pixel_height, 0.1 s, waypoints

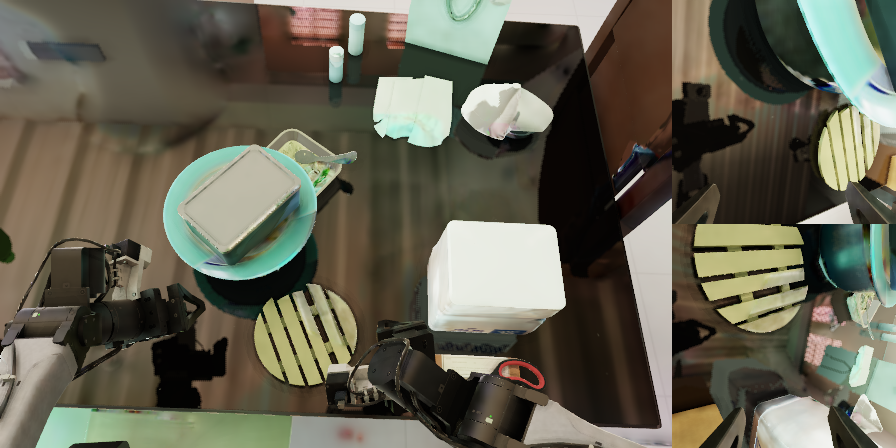R 89 762 181, -27 76 59, -14 -64 76, 60. L -234 811 241, 45 82 34, 86 -51 9, 91. Camera 903, 2 90 44, 100 -2 0

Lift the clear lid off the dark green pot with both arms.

R353314162530497513501 L166289122503507477501
